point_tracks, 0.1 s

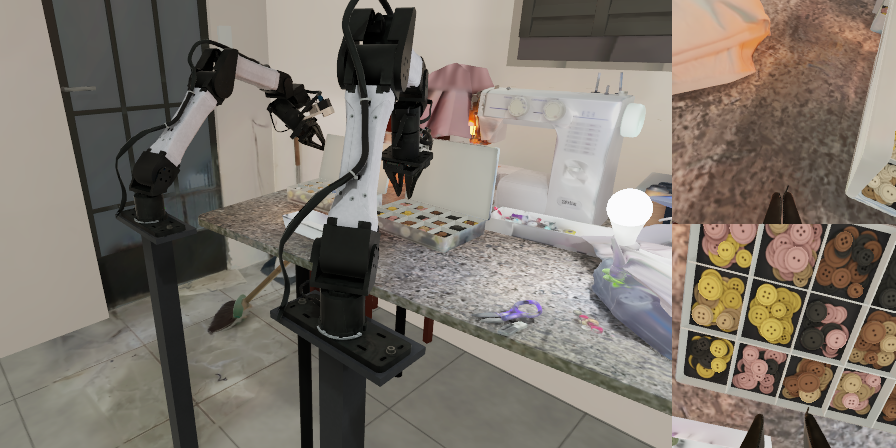R 149 -71 1020, 7 85 53, 84 23 -49, 20. L -35 -228 1382, 73 68 -4, -34 31 -89, 0. Camera 391, 0 -94 -35
0: (404.8, 139.8, 0.957)
1: (396.1, 189.8, 1.029)
2: (412.8, 193.5, 1.010)
10: (294.5, 119.6, 1.386)
11: (322.8, 147.6, 1.373)
12: (325.2, 146.5, 1.391)

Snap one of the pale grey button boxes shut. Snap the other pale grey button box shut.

0: (420.9, 142.7, 0.925)
1: (409.7, 192.5, 1.002)
2: (425.6, 195.6, 0.989)
10: (294.7, 119.7, 1.386)
11: (322.9, 147.7, 1.373)
12: (325.3, 146.5, 1.391)
